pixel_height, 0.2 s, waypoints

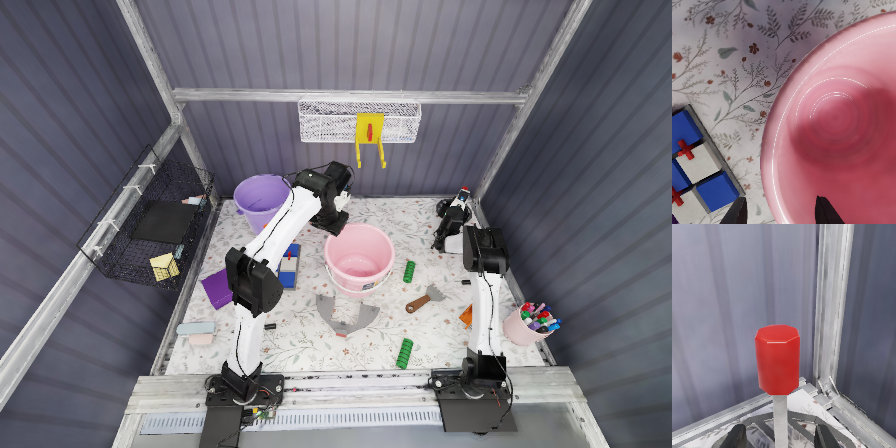R 498 781 779, 51 -2 86, 86 2 -51, 37. L -8 644 522, 13 96 26, 88 1 -48, 38. Camera 878, 1 76 64, 100 -1 0

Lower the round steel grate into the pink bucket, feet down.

R459201090497499499501 L332230232500500499501
